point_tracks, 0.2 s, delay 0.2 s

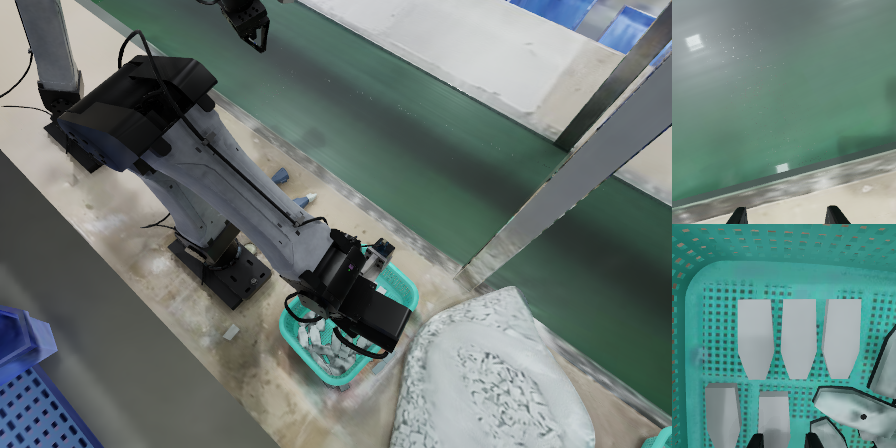R 21 142 621, 15 31 94, 75 59 -31, 22. L -166 -380 738, 14 33 93, 53 77 -35, 41. Camera 645, 0 -45 -89
0: (338.7, 297.6, 0.509)
1: (339.2, 297.4, 0.628)
2: (357.5, 313.2, 0.615)
10: (231.9, -14.3, 0.626)
11: (262.8, 49.6, 0.728)
12: (249.5, 32.2, 0.749)

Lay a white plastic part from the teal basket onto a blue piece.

0: (337.8, 296.8, 0.519)
1: (336.9, 296.1, 0.639)
2: (354.8, 311.7, 0.627)
10: (226.5, -21.2, 0.615)
11: (261.5, 43.9, 0.715)
12: (248.2, 26.4, 0.738)
